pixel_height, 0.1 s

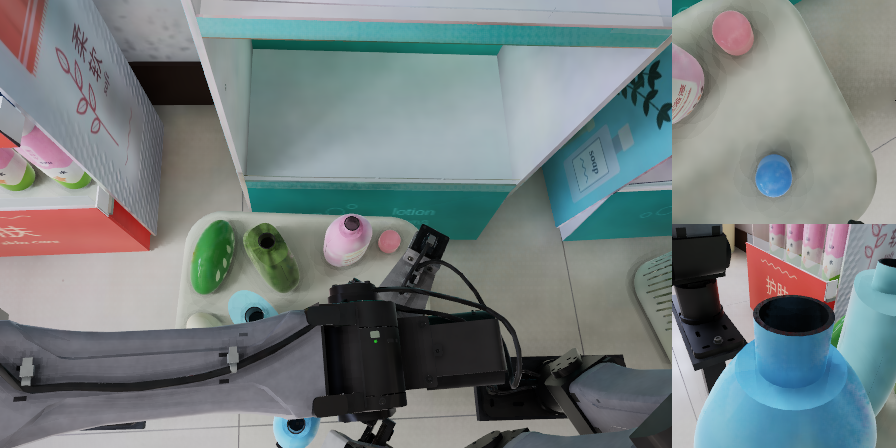R -4 588 -34, -85 17 50, 50 -4 86, 59. L 88 574 76, 21 93 31, 87 -4 -48, 52. Camera 703, 5 95 31, 100 -5 0

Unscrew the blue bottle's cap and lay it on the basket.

R323390115500506500459 L319298196496513492501
